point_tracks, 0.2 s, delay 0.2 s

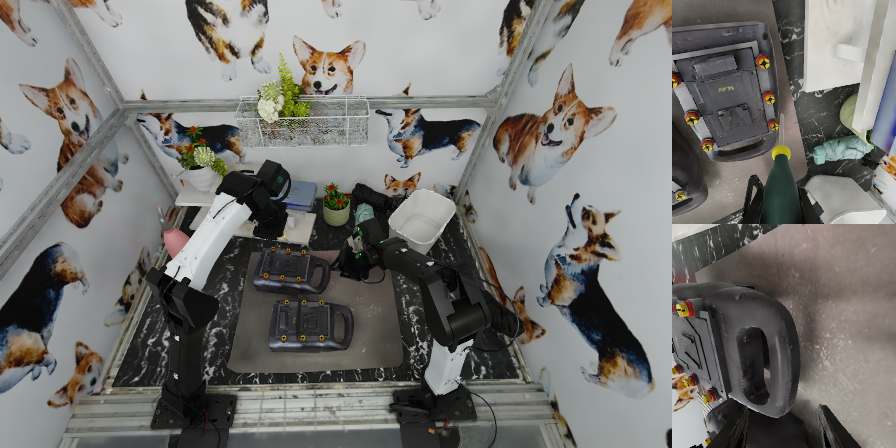R 5 146 919, -66 36 65, 73 50 46, 44. L -159 19 829, 11 38 92, 22 -91 34, 19. Camera 880, -1 -65 -76
0: (365.6, 259.9, 0.840)
1: (330.1, 266.1, 0.904)
2: (345.0, 274.9, 0.934)
10: (265.7, 213.3, 0.719)
11: (281.9, 224.3, 0.836)
12: (277.9, 237.1, 0.822)

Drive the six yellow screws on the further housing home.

0: (365.3, 259.8, 0.840)
1: (329.6, 265.9, 0.904)
2: (344.8, 274.8, 0.934)
10: (264.2, 213.2, 0.716)
11: (280.2, 227.9, 0.829)
12: (278.2, 234.4, 0.822)
